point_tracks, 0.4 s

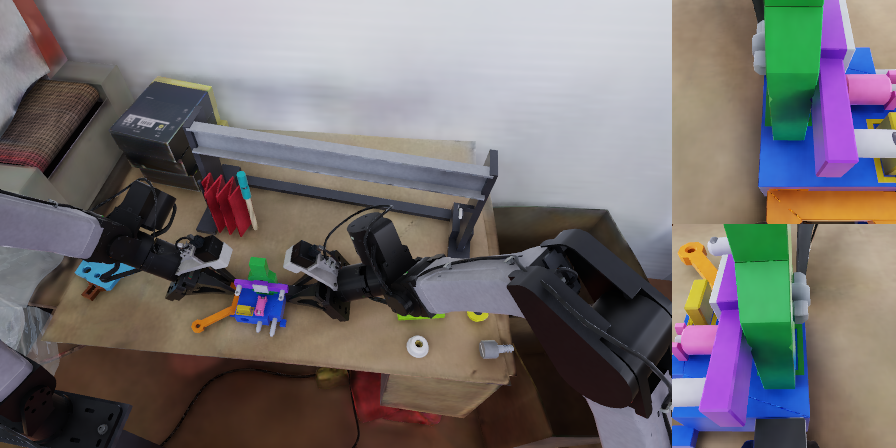R -66 120 715, -87 23 44, 10 -78 61, 20. L -188 107 726, 80 42 43, -12 81 -57, 15. Camera 673, 0 -58 -81
0: (359.9, 281.2, 0.663)
1: (296.1, 303.6, 0.703)
2: (299.7, 283.2, 0.728)
10: (161.6, 259.0, 0.675)
11: (226.1, 294.1, 0.716)
12: (231.4, 276.4, 0.736)

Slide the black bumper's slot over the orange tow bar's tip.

0: (360.0, 280.7, 0.663)
1: (295.4, 307.0, 0.698)
2: (300.2, 279.1, 0.732)
10: (158.4, 258.6, 0.672)
11: (221.6, 298.5, 0.709)
12: (229.5, 273.8, 0.736)
